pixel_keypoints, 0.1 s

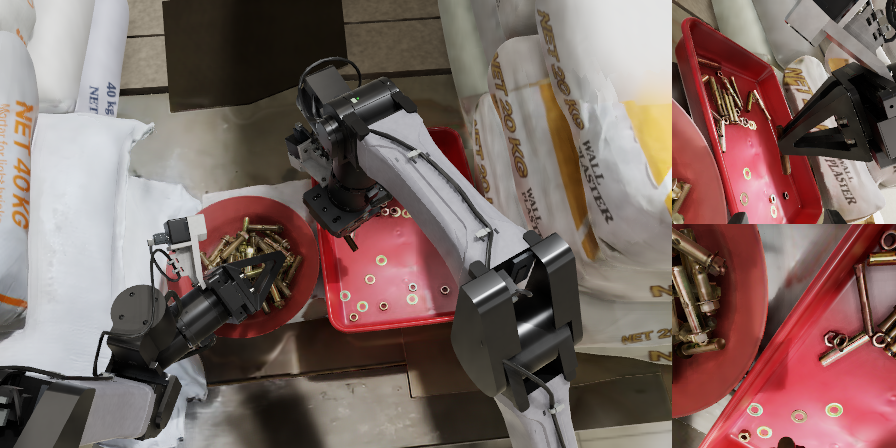R 8 1 809, -11 46 88, 77 -53 37, 9. L -85 48 769, 73 -56 39, 40 -12 -91, 39. Camera 934, -2 -44 -90

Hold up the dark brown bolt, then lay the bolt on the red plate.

R503416462475485470488478466 L358640500443553497428557502
